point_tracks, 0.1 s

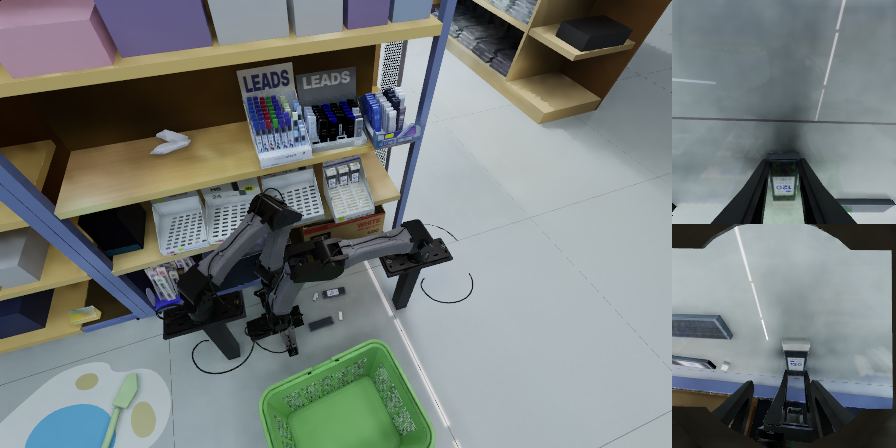R -172 336 1180, -5 24 97, -95 28 -12, 64. L -213 310 1253, 4 66 75, 93 -30 22, 32. Camera 1191, 0 -62 -79
0: (283.6, 320.8, 1.064)
1: (298.6, 315.8, 1.185)
2: (275.6, 323.3, 1.175)
10: (273.3, 290.6, 1.162)
11: (285.6, 304.5, 1.258)
12: (272.3, 309.4, 1.247)

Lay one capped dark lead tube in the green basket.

0: (281.7, 323.7, 1.046)
1: (296.7, 320.3, 1.167)
2: (273.0, 328.3, 1.154)
10: (273.2, 291.9, 1.163)
11: (281.0, 307.2, 1.255)
12: (275.9, 309.1, 1.251)
